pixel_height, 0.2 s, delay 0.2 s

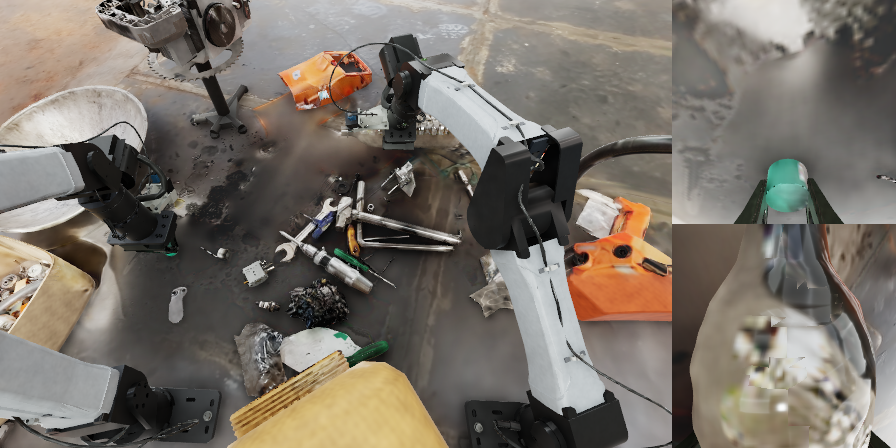R 126 524 525, 0 89 45, 0 -45 89, 75. L -349 543 237, 0 100 -3, 100 0 0, 26. Camera 563, -2 88 47, 100 2 0

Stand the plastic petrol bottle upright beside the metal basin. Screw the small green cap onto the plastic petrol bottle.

R396120098506497509489 L156230089506493495489
